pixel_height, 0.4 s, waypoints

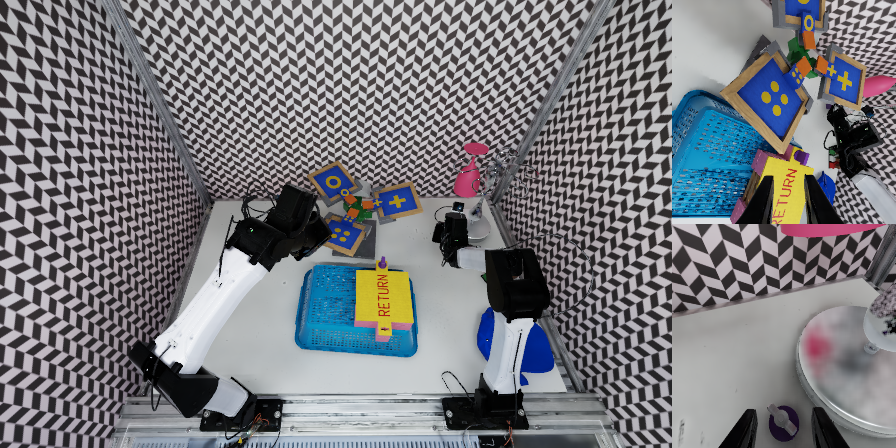R 384 849 665, 24 51 83, 96 0 -28, 39. L -39 584 437, 37 73 58, 74 -61 29, 24. Camera 905, -1 78 63, 100 1 0

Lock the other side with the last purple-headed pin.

R447227056500500500461 L323235321500500500499
